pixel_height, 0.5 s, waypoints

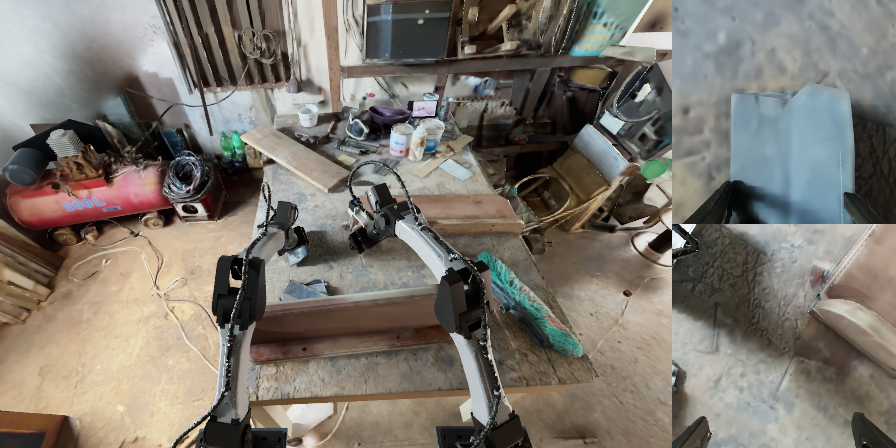R 72 749 605, -32 87 38, 78 1 63, 92. L -163 844 663, 5 86 51, 92 -23 31, 70. Camera 872, -2 75 67, 100 2 0

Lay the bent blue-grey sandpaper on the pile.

R364239123500500500501 L297250098507567498485
